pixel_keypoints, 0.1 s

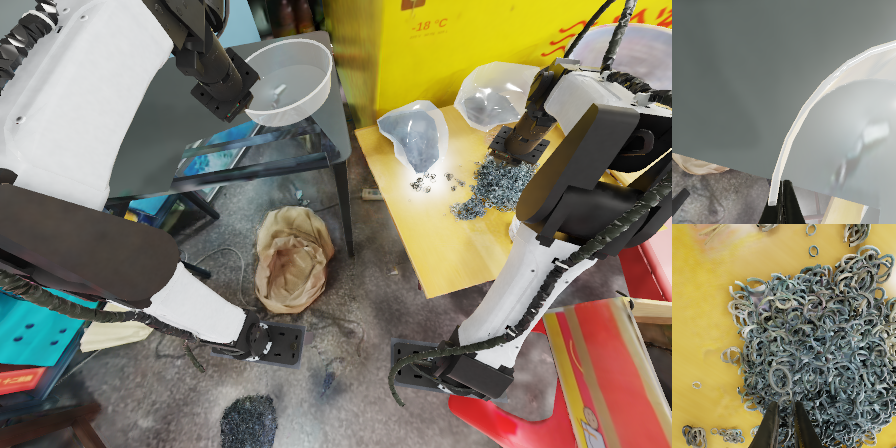R 440 -160 576, 28 25 92, 76 52 -38, 13. L -192 -241 449, -9 -9 99, 66 -75 -1, 3. Camera 548, -11 -44 -89

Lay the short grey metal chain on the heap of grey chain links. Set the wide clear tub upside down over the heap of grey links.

R696360486665401488675407494 L381274500410321500405330500
